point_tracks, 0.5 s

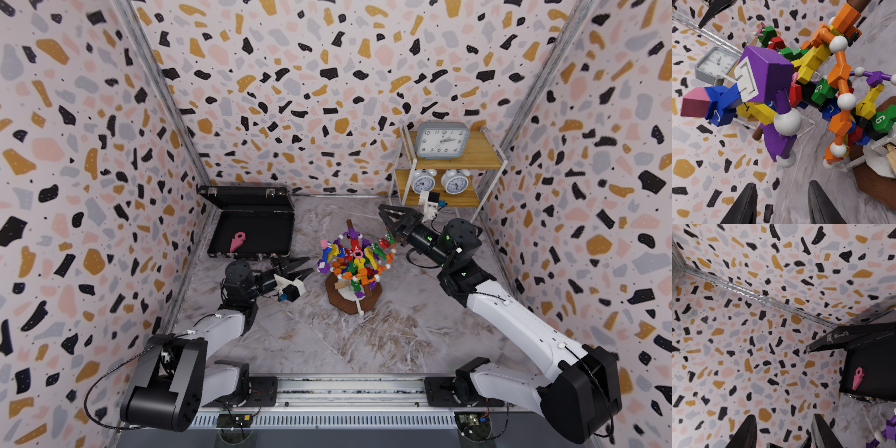R 119 -30 690, -74 -57 35, 17 35 92, 32. L -81 116 776, 89 -33 31, 21 91 37, 34. Camera 879, 2 -64 -77
0: (425.3, 240.6, 0.647)
1: (383.9, 207.7, 0.666)
2: (384.1, 215.9, 0.714)
10: (265.3, 282.6, 0.739)
11: (309.4, 273.6, 0.786)
12: (304.5, 257.2, 0.766)

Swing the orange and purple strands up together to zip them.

0: (430.5, 241.5, 0.660)
1: (390.8, 207.9, 0.678)
2: (390.7, 215.6, 0.727)
10: (265.4, 282.7, 0.739)
11: (309.4, 273.9, 0.786)
12: (304.6, 257.4, 0.767)
